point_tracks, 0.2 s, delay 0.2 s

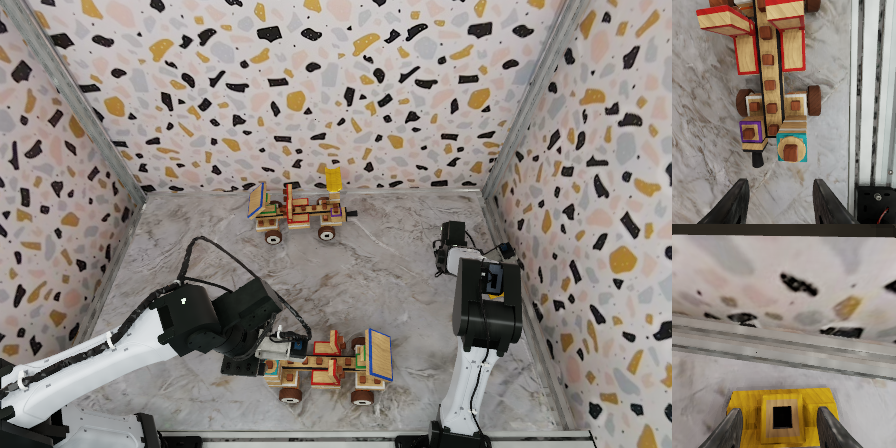R 417 139 992, 81 25 53, 17 76 -62, 54. L -138 252 715, 25 51 82, -9 86 -50, 45. Camera 907, -3 -63 -77
0: (464.0, 267.6, 0.929)
1: (486.5, 264.5, 1.015)
2: (498.4, 288.1, 0.969)
10: (234.6, 338.8, 0.616)
11: (261.0, 372.6, 0.699)
12: (267.3, 337.8, 0.731)

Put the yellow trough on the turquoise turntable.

0: (462.9, 270.4, 0.934)
1: (484.7, 268.6, 1.020)
2: (496.0, 289.7, 0.978)
10: (234.7, 338.8, 0.616)
11: (261.1, 372.8, 0.698)
12: (267.4, 337.4, 0.732)
